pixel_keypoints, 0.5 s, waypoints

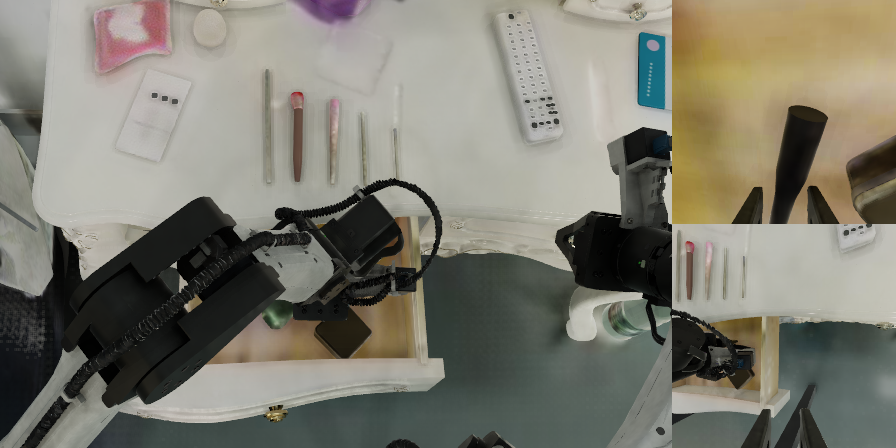R 237 15 789, -35 -16 92, 92 10 37, 18. L -15 77 1031, 4 16 99, -1 99 -16, 27. Camera 895, 11 -34 -93

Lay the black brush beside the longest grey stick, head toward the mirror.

R824560500721520500751525500 L481573500485601501485573498
